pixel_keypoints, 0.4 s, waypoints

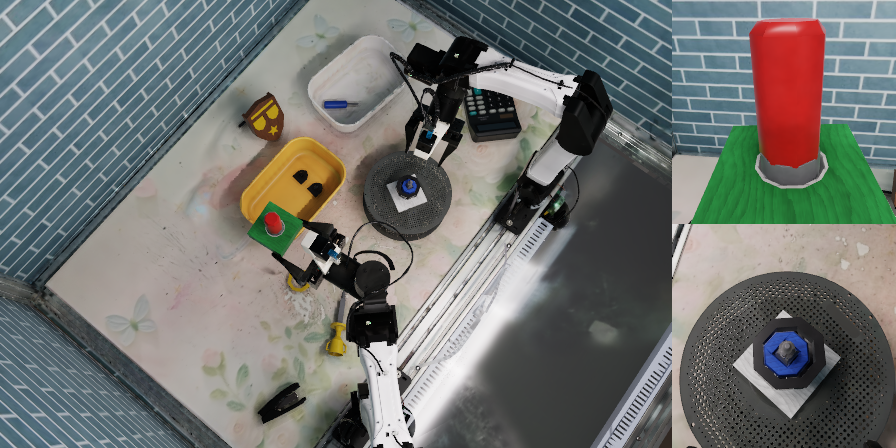R 187 -149 1329, -27 77 58, -90 -41 13, 70. L -83 26 1135, -85 -51 14, 53 -82 21, 72. Camera 1417, 0 -27 -96

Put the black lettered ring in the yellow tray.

R593352517596436516554412516 L510574500462505497446539504
